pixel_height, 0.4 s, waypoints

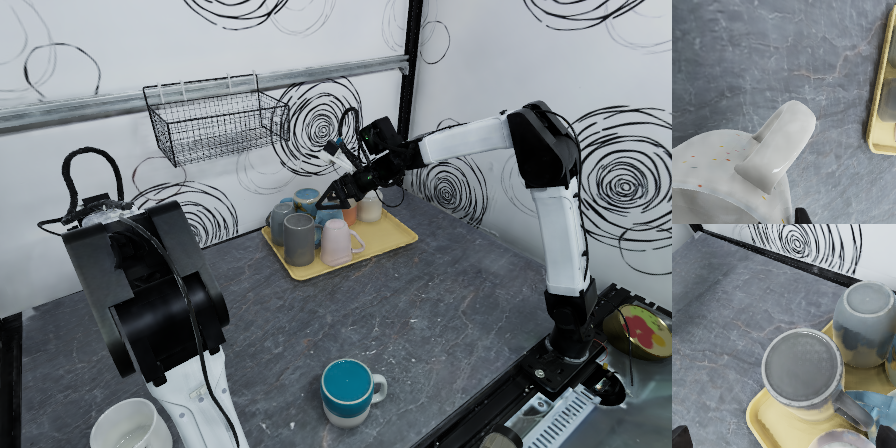R -23 432 782, -84 54 5, 23 27 93, 94. L -294 483 552, 17 79 59, 62 -55 56, 10. Camera 615, 0 54 84, 100 0 0

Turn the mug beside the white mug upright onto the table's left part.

R322212150529484473501 L116295135459502551490
